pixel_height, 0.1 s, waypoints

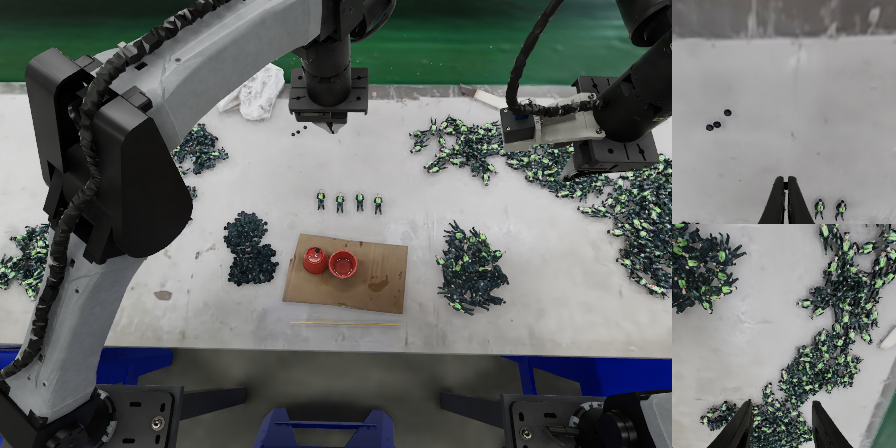R 274 425 249, -5 100 6, 0 -6 100, 43. L -14 491 348, 3 100 5, 100 -3 -5, 5. Camera 548, -2 93 36, 100 2 0

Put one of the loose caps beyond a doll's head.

R567158124500500499499 L361149059498497501495
